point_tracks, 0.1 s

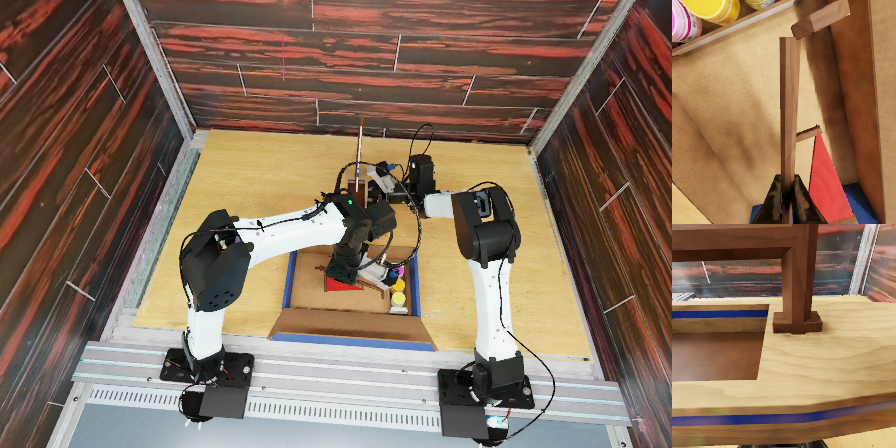R 56 -79 997, -99 2 15, 7 -82 56, 20. L 26 123 854, 2 56 83, -39 77 -51, 7. Camera 883, 1 -55 -84
0: (401.1, 193.6, 0.979)
1: (356.3, 200.7, 0.986)
2: (356.9, 189.4, 1.008)
10: (347.6, 250.8, 0.755)
11: (345.1, 281.1, 0.847)
12: (349.4, 271.4, 0.861)

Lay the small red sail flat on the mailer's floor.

0: (401.2, 193.6, 0.978)
1: (356.5, 198.8, 0.989)
2: (356.8, 191.3, 1.004)
10: (348.2, 251.5, 0.757)
11: (344.3, 280.2, 0.852)
12: (347.2, 272.9, 0.862)
